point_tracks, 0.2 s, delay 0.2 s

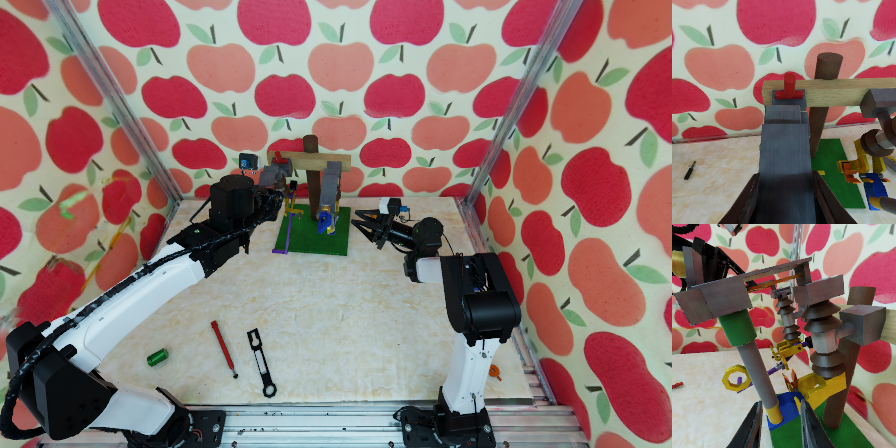R 59 -16 749, -93 -36 11, 36 -76 54, 29. L -173 -82 678, 8 -53 84, 100 8 -4, 38. Camera 798, 0 -65 -76
0: (400.9, 234.6, 0.735)
1: (355.3, 225.1, 0.736)
2: (361.1, 211.4, 0.762)
10: (247.4, 215.4, 0.577)
11: (276.3, 191.1, 0.677)
12: (252.5, 189.2, 0.679)

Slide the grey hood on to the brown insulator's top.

0: (401.0, 234.6, 0.735)
1: (355.3, 225.1, 0.736)
2: (361.1, 211.5, 0.762)
10: (248.1, 216.2, 0.578)
11: (267.9, 190.9, 0.679)
12: (259.7, 190.2, 0.679)
